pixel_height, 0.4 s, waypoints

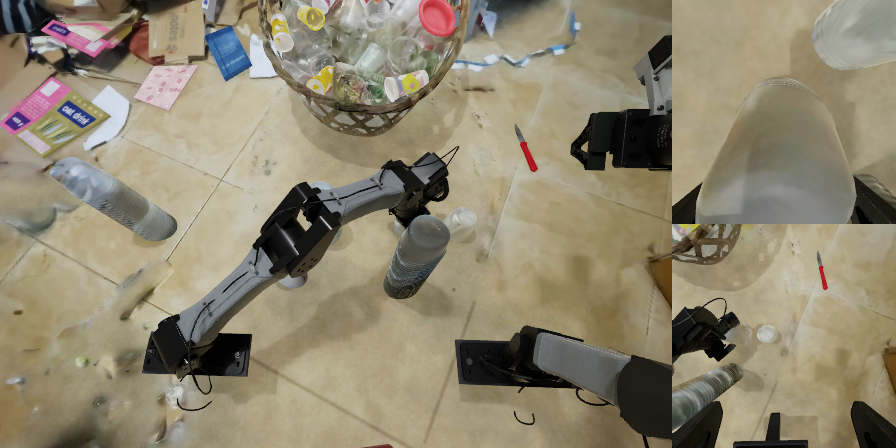R 360 410 273, 3 88 47, 100 0 -6, 92. L 146 817 351, 21 97 10, 58 -4 -81, 92. Camera 920, -5 92 38, 100 5 0

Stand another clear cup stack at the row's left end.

R614149510500500500501 L409179291509505489501
